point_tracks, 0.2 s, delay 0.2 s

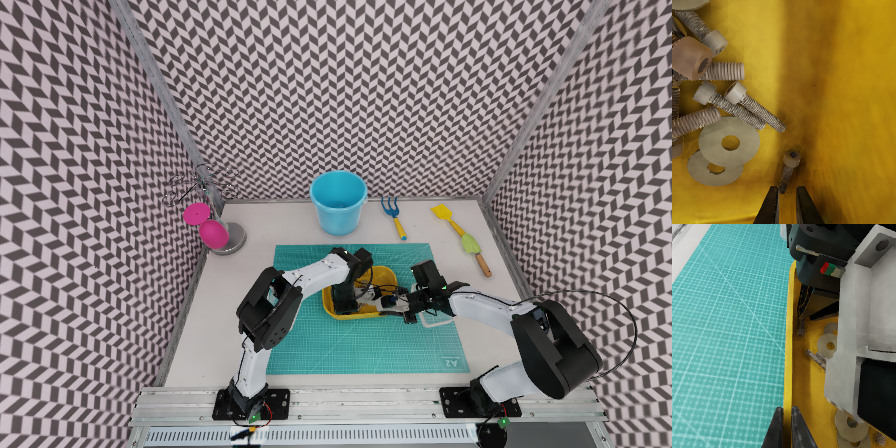R 141 269 834, -78 41 47, -15 -85 50, 7. L 26 277 870, 3 74 67, 15 66 -74, 12. Camera 882, -2 -63 -78
0: (418.7, 301.3, 0.777)
1: (383.4, 316.9, 0.827)
2: (381.4, 307.9, 0.840)
10: (343.8, 289.2, 0.789)
11: (345.2, 315.8, 0.858)
12: (343.4, 306.7, 0.882)

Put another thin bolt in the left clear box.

0: (418.7, 301.3, 0.777)
1: (383.3, 316.1, 0.828)
2: (381.5, 308.6, 0.839)
10: (343.8, 292.5, 0.804)
11: (345.1, 318.4, 0.872)
12: (343.6, 309.5, 0.896)
